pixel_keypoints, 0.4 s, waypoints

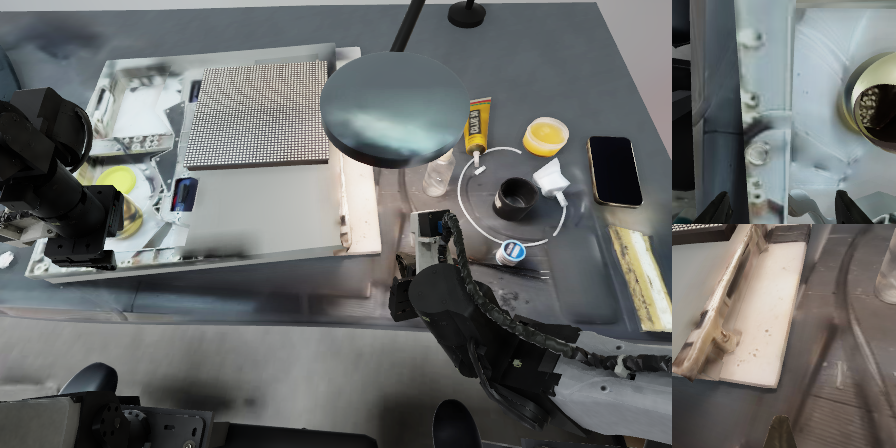R 98 53 525, -27 -43 86, 96 -14 24, 0. L -333 32 528, -10 45 89, -10 -89 44, 62. Camera 549, -5 -48 -88

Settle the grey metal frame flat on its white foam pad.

R616662362571577410586574404 L191462347262492386246581368
